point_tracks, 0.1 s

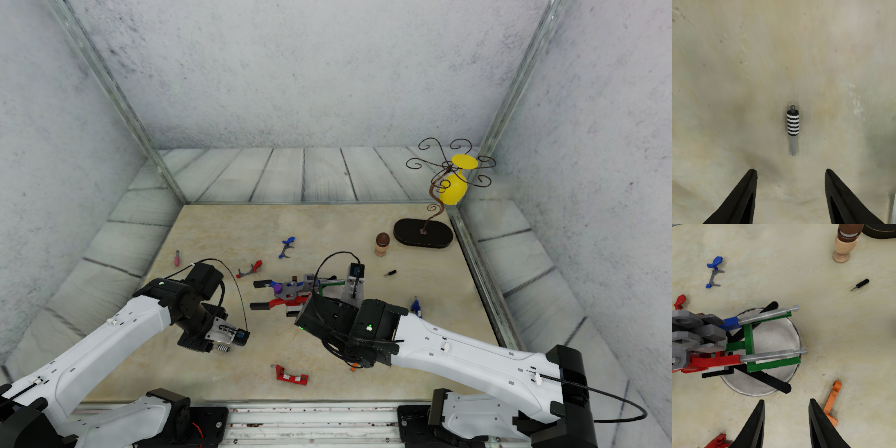R 21 195 611, -5 2 100, 99 16 4, 32. L -313 292 682, 0 64 77, -23 75 -62, 45. Camera 792, 0 -66 -75
0: (350.5, 327.2, 0.491)
1: (334.1, 306.5, 0.610)
2: (356.2, 309.8, 0.612)
10: (195.9, 320.3, 0.590)
11: (208.3, 350.2, 0.661)
12: (221.2, 324.6, 0.702)

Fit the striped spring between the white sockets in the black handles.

0: (350.6, 327.1, 0.491)
1: (334.1, 306.5, 0.610)
2: (356.3, 309.9, 0.612)
10: (200.4, 325.4, 0.612)
11: (211.6, 354.3, 0.683)
12: (224.1, 329.0, 0.725)
